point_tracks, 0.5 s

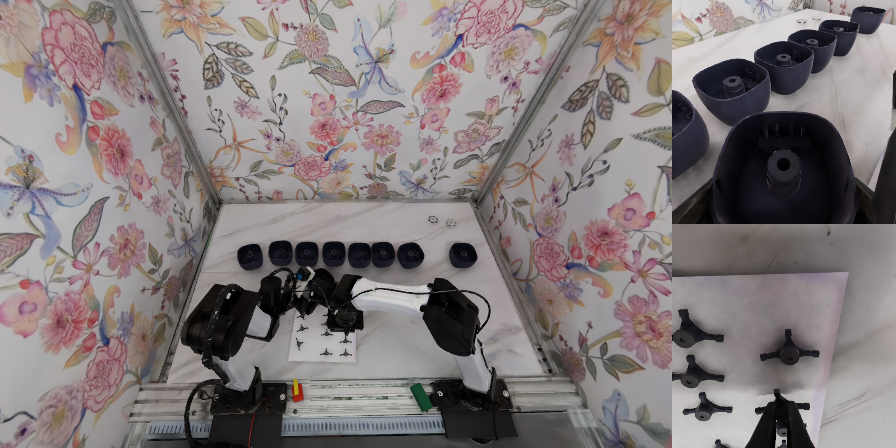R 29 321 872, 2 63 78, 100 2 -3, 10. L -70 204 929, 70 -25 67, 67 57 -48, 83. Camera 910, 0 -64 -77
0: (345.6, 312.7, 0.779)
1: (340.5, 327.6, 0.873)
2: (350.0, 327.9, 0.872)
10: (285.0, 301.7, 0.849)
11: (324.9, 296.7, 0.905)
12: (305.2, 275.7, 0.954)

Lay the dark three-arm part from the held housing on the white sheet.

0: (345.8, 314.0, 0.782)
1: (338.3, 328.5, 0.876)
2: (352.2, 328.6, 0.875)
10: (285.6, 304.0, 0.859)
11: (324.0, 298.1, 0.918)
12: (306.8, 279.2, 0.962)
